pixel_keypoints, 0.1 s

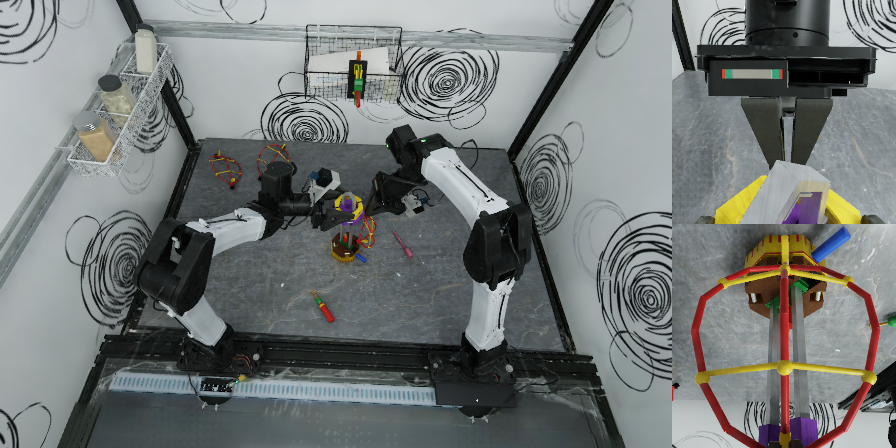R 87 -32 910, -54 51 67, 8 83 -56, 5. L 27 -48 872, 97 -1 24, 14 82 -55, 66. Camera 930, 1 -55 -84

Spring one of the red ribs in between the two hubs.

R566442498533478494534486499 L462471500513482513509460487
